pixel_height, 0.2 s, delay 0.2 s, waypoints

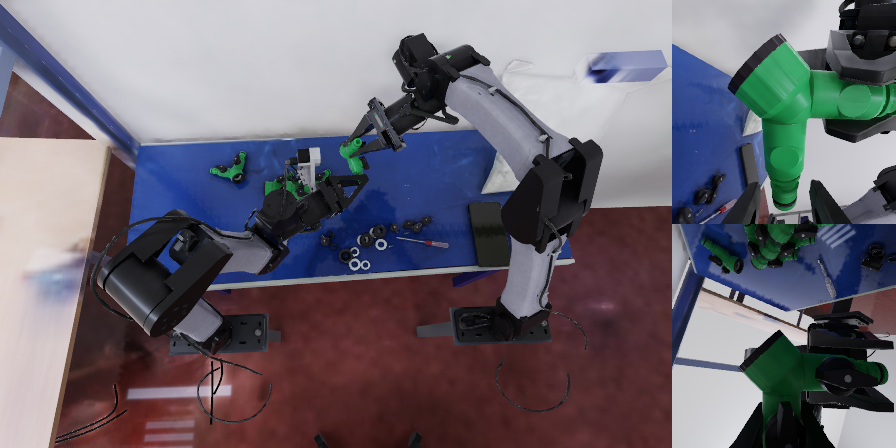R 31 583 353, -81 49 -31, 49 29 -82, 22. L 47 629 302, 85 2 52, 15 -97 -20, 36. Camera 802, 0 95 32, 100 0 0

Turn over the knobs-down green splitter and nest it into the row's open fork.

R360144227501500500478 L341192171500499499501
